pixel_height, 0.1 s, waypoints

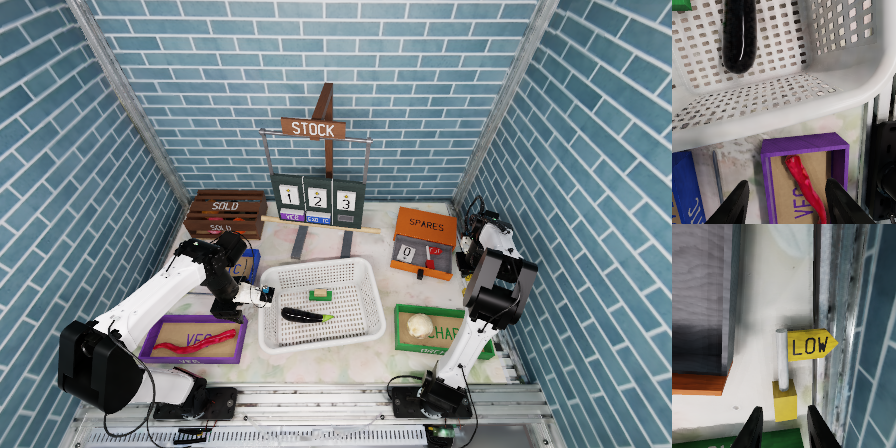R 440 824 480, 14 99 1, 99 -14 -6, 31. L -247 747 321, 19 98 -10, -6 -9 -99, 55. Camera 893, 0 76 64, 100 -1 0

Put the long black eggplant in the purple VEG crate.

R468277062499500499499 L258304153507502507500
